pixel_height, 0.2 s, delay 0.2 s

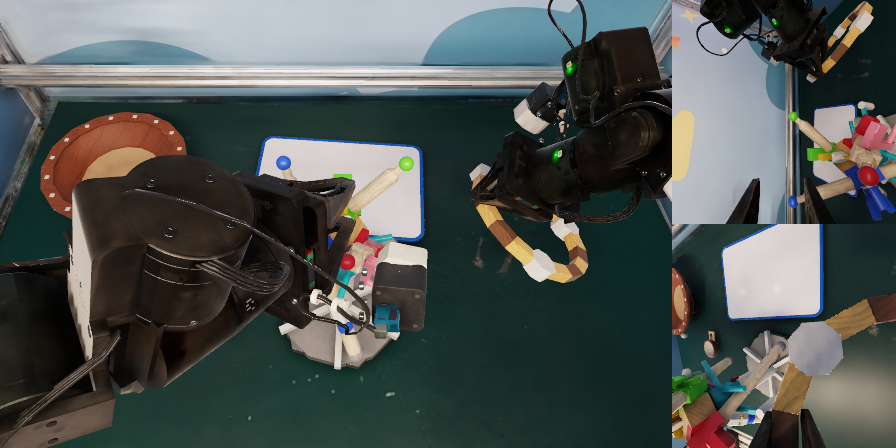R 185 473 347, -43 84 33, 87 48 -10, 18. L 6 326 229, 59 35 72, 3 89 -46, 33. Camera 703, 1 84 54, 100 -1 0

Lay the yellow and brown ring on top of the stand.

R482181273508509506482 L404241355519505533501
